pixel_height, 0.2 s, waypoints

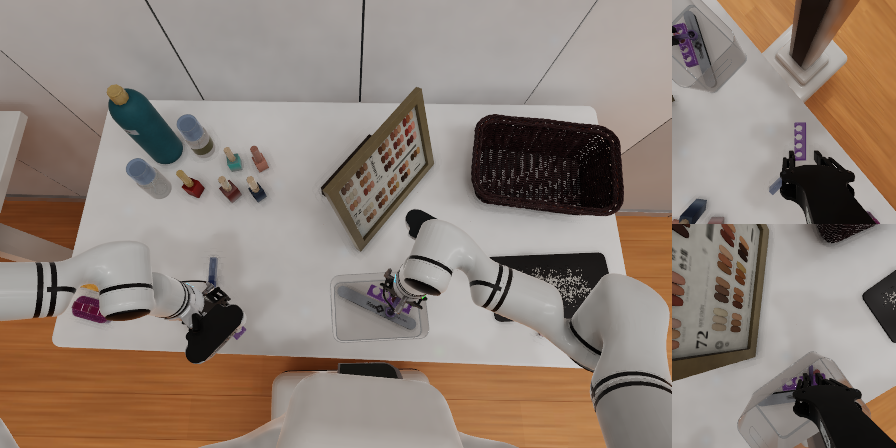R 103 822 112, 0 100 1, 85 1 -52, 19. L -264 792 77, 0 100 0, -69 0 -73, 42. Camera 850, -3 95 31, 100 3 0

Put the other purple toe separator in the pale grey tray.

R401296036500500500501 L217314051500499500501
